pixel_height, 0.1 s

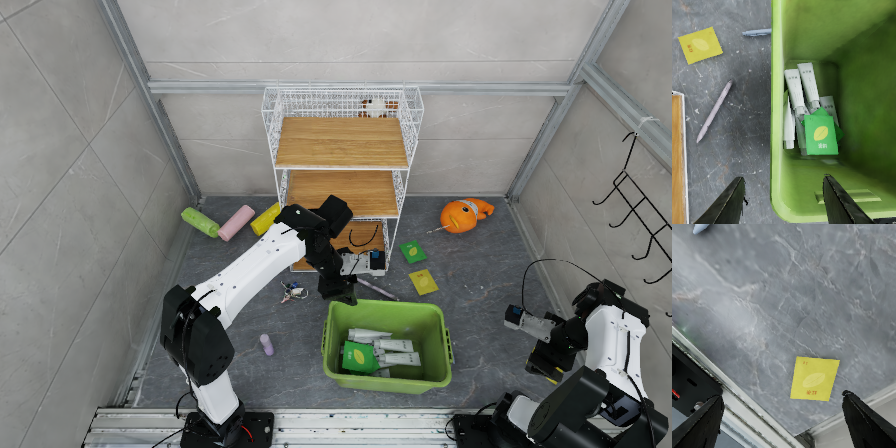R 459 776 270, -10 99 8, 61 0 79, 86. L 35 670 372, 49 86 -12, -8 -9 -99, 55. Camera 883, 0 76 65, 100 0 0

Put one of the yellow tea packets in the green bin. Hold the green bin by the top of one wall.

R547353095497504492501 L352291213500500500499
